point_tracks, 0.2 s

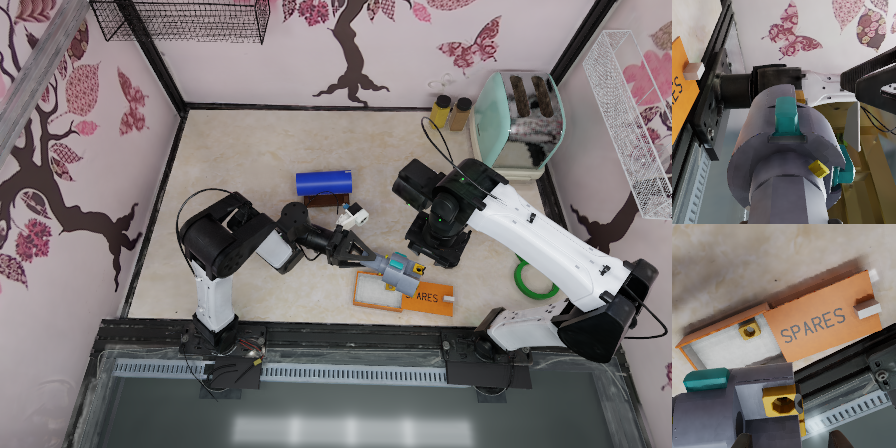R 187 63 715, 2 48 88, 84 46 -27, 34. L 72 78 782, 91 35 -20, -3 -43 -90, 34. Camera 875, -2 -46 -89
0: (442.3, 227.3, 0.610)
1: (415.7, 248.6, 0.723)
2: (440.1, 261.5, 0.708)
10: (319.8, 239.5, 0.806)
11: (369.3, 254.9, 0.758)
12: (368.0, 263.1, 0.807)

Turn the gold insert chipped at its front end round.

0: (437.8, 232.0, 0.614)
1: (411.9, 252.4, 0.726)
2: (437.2, 263.3, 0.714)
10: (319.7, 238.4, 0.809)
11: (368.7, 256.3, 0.776)
12: (368.1, 259.6, 0.794)
